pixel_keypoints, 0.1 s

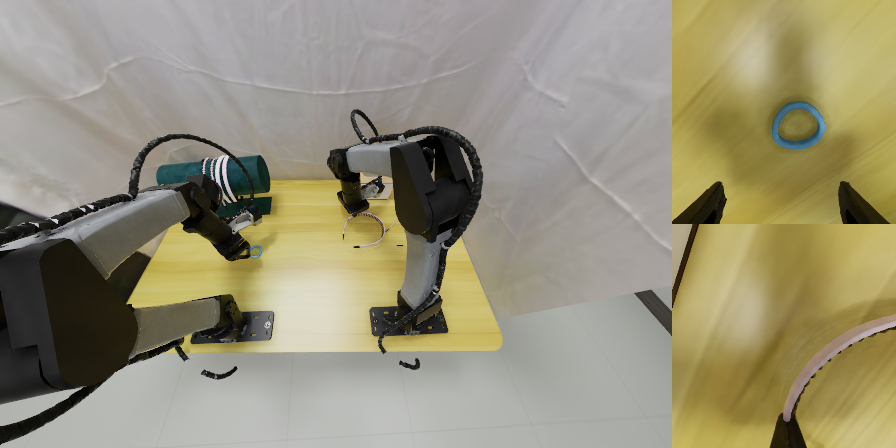R 66 -36 668, 15 51 85, 48 71 -51, 2. L -291 70 566, 6 48 88, 73 57 -36, 75. Camera 569, 1 -55 -83

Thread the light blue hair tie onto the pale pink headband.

R516451496518482493519485501 L379508500412549501397522496
